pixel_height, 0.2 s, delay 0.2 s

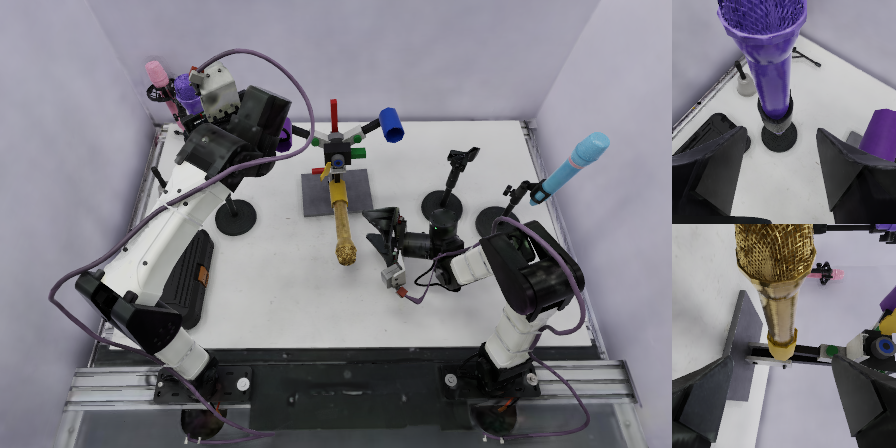R 67 832 485, -96 18 22, -16 -98 10, 88. L -219 566 524, -56 35 75, 80 -1 60, 66. Camera 948, -1 86 51, 100 1 0

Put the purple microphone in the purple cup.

R369228117500500500501 L217136390502494503499
